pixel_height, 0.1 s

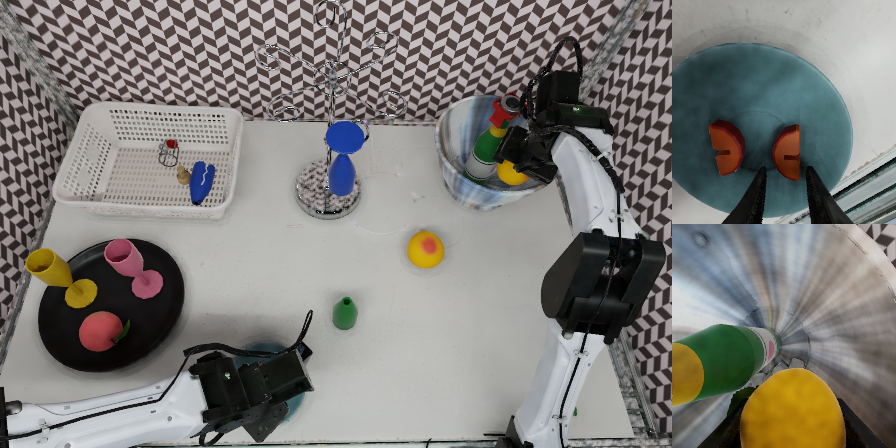R 380 715 544, 10 91 40, 88 10 -46, 65. L -94 822 116, 10 99 12, 72 1 -69, 34. Camera 851, 3 87 49, 100 -3 0

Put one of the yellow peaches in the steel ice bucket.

R517164133503501500460 L266402027500500499499
